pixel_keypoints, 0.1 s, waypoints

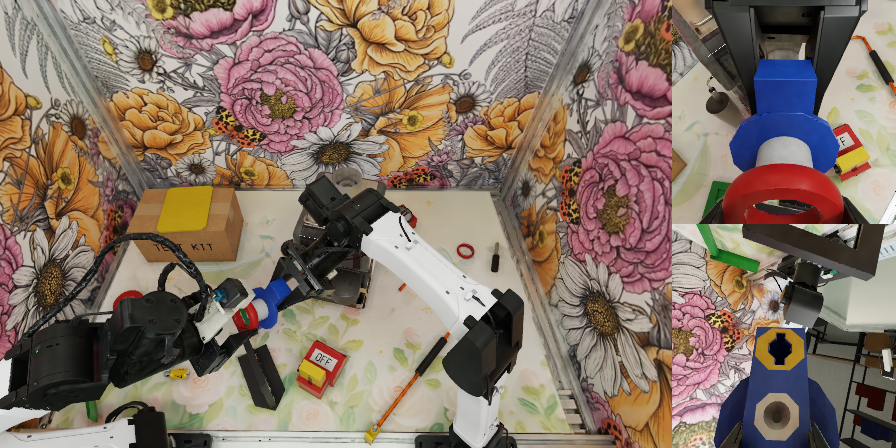R -103 128 647, -74 66 15, 60 74 -32, 32. L -157 153 605, 55 -8 83, 59 73 -33, 60. Camera 883, -1 -64 -77

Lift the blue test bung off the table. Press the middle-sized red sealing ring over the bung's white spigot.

R492543499438604491444618507 L336681503410657514398628492
